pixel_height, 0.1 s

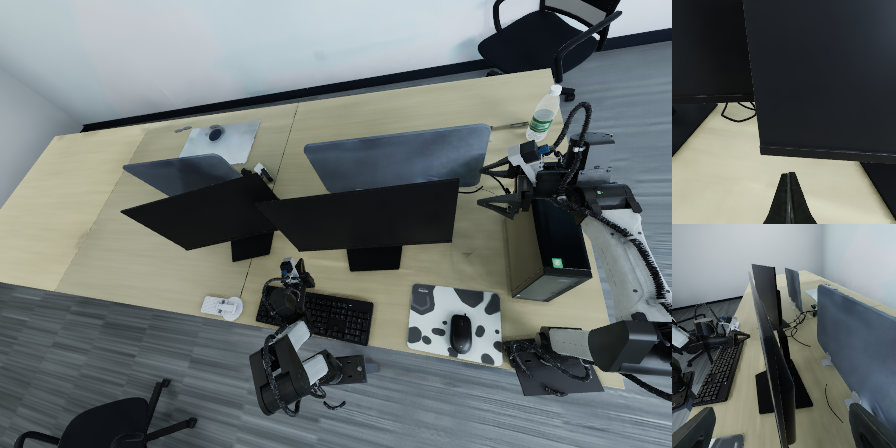R 173 603 368, -96 12 27, 28 13 95, 93. L -393 845 322, -1 19 98, 100 -1 1, 0. Camera 973, -26 85 46, 95 30 0

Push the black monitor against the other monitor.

R483190361504498498501 L301262128500500500500
